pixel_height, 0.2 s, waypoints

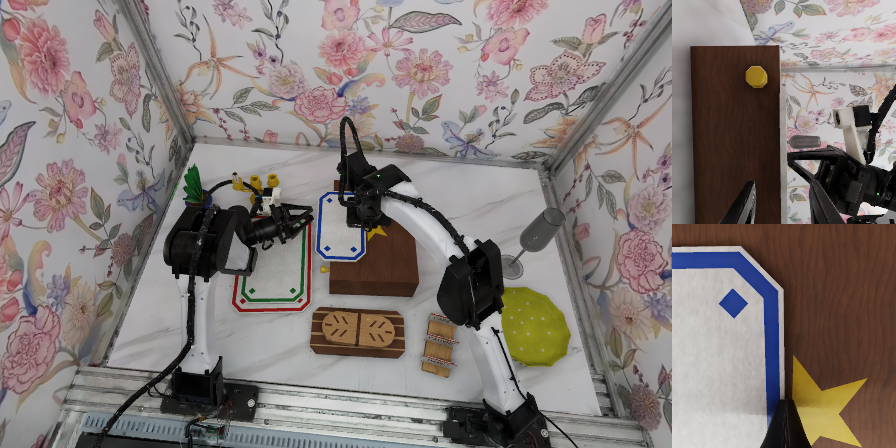R 88 792 523, 1 95 31, 100 0 -3, 0. L -61 809 553, 92 -1 40, -1 -100 0, 36. Camera 899, 1 84 54, 100 -2 0

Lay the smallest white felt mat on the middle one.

R366222104499500500500 L312214090500500500501
